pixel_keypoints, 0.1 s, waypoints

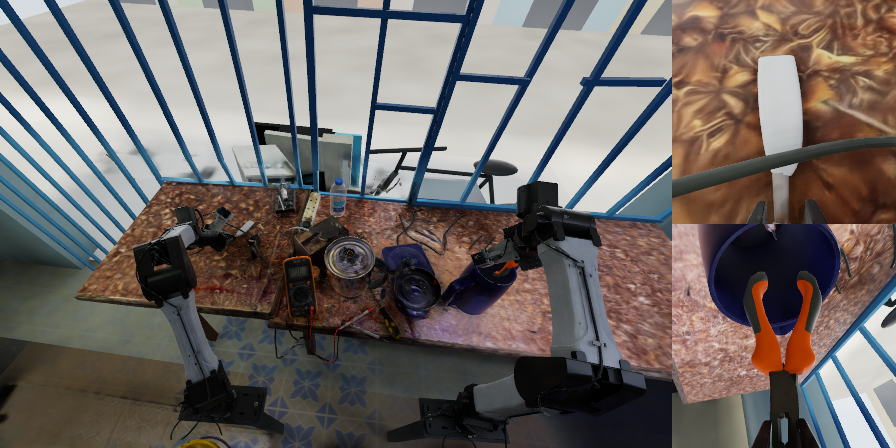R 466 73 668, 47 30 83, -16 -89 42, 15. L -403 52 1033, 40 3 92, 82 43 -37, 23. Camera 858, 2 -65 -76

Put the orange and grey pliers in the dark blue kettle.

R678528571676554562673543554 L372521513402525511392515514
